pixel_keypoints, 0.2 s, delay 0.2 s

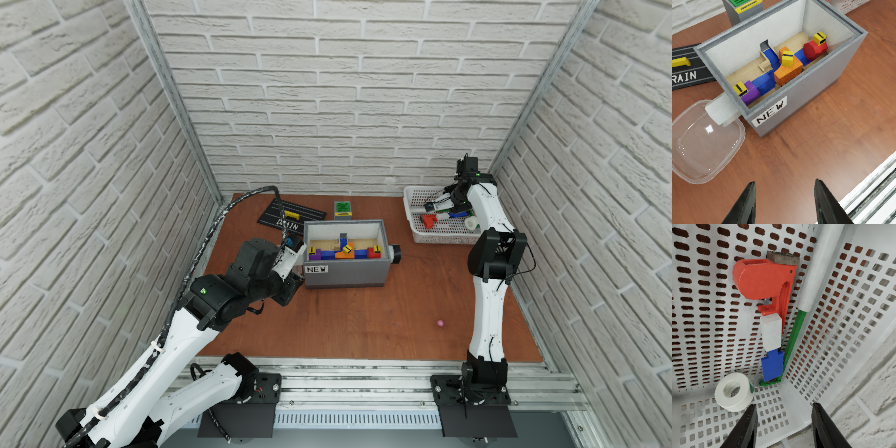R 439 -74 1025, 14 20 97, -26 -94 23, 39. L -104 131 673, 40 3 91, 81 45 -37, 41. Camera 865, 2 -65 -76

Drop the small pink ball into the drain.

R631462428621494431615467439 L428591500469589498449568502
